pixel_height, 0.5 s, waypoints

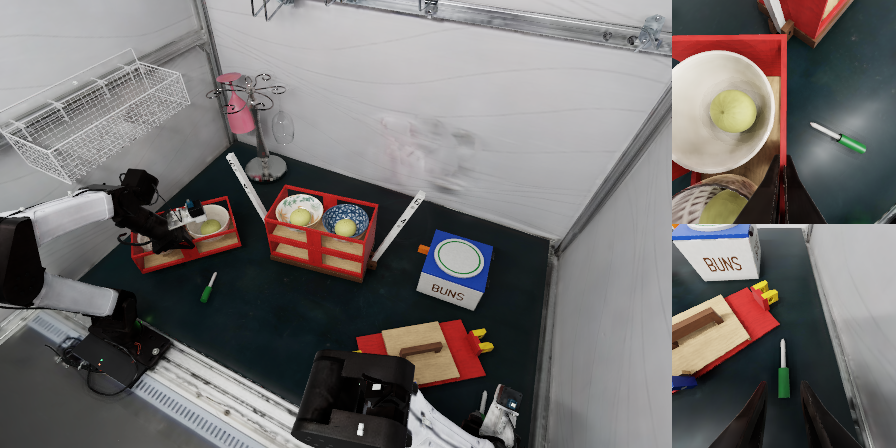R 280 749 193, 35 63 70, 90 -1 -44, 37. L -379 729 605, 47 86 21, 37 3 -93, 5. Camera 817, 0 73 68, 100 0 0

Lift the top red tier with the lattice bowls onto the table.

R487422068500500500501 L192250068497499499495
